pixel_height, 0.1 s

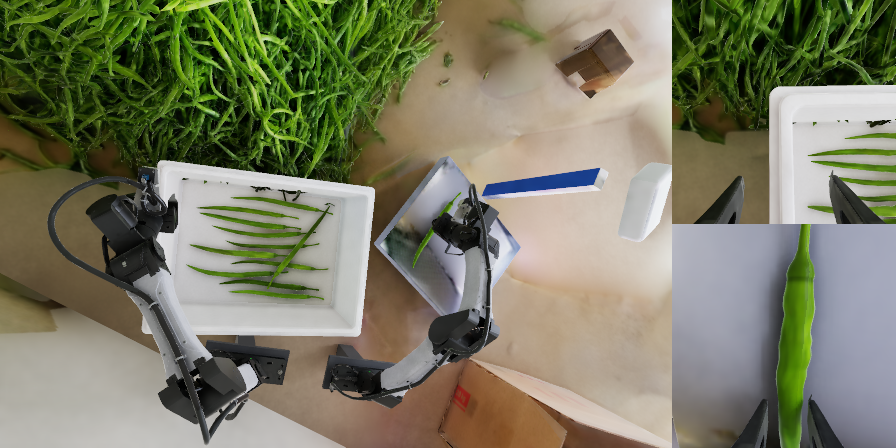R 623 1030 -49, 10 98 15, 81 1 -58, 26. L -170 904 29, 7 83 56, 99 -1 -11, 59. Camera 1189, 27 96 -4, 96 -27 0

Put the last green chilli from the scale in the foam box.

R435227148497500501495 L158197284500500500499
